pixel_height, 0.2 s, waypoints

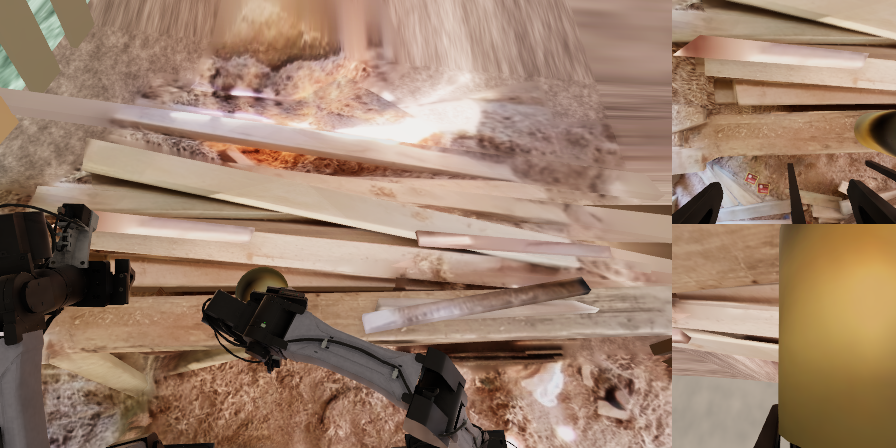R -52 802 282, 13 73 67, -99 4 15, 8. L -346 664 257, -1 87 49, 100 0 2, 92. Camera 979, 5 88 48, 100 -6 0

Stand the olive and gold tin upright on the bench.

R287294176498501503492 L100276315
